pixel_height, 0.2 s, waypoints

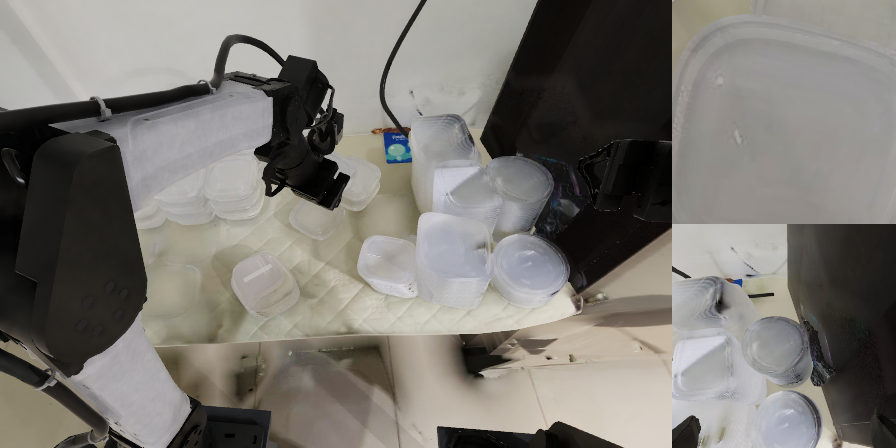R 306 271 254, 4 58 81, 100 2 -6, 92. L -50 464 390, 17 95 28, 87 0 -50, 88. Camera 568, -2 82 57, 100 2 0

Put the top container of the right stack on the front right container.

R635167297 L299203107503492498497
